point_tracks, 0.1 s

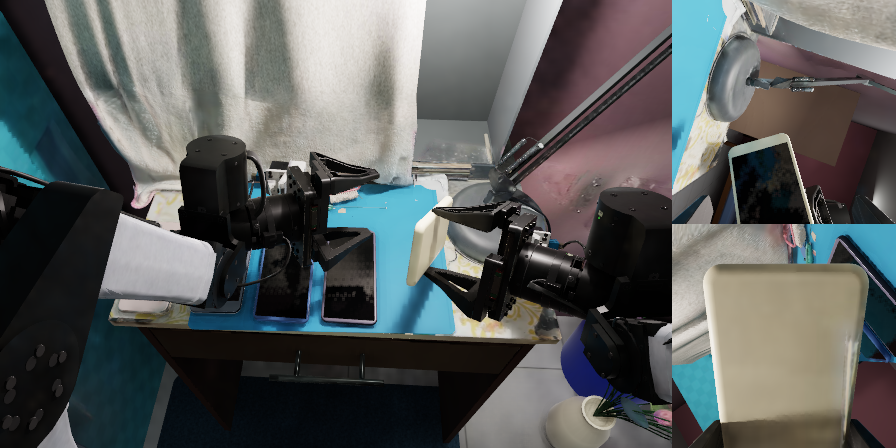R 115 22 528, -82 -27 51, -10 94 33, 70. L 34 -22 571, 92 -16 34, 7 -81 -58, 83. Camera 581, -1 -59 -81
0: (551.5, 278.5, 0.467)
1: (446.0, 204.9, 0.513)
2: (431.9, 279.7, 0.543)
10: (267.5, 221.7, 0.530)
11: (369.0, 168.0, 0.541)
12: (360.0, 239.3, 0.601)

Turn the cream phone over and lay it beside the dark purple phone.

0: (548.1, 263.9, 0.459)
1: (437.2, 193.0, 0.480)
2: (423.8, 255.9, 0.523)
10: (273.2, 215.8, 0.527)
11: (377.8, 162.6, 0.524)
12: (371.2, 233.4, 0.588)
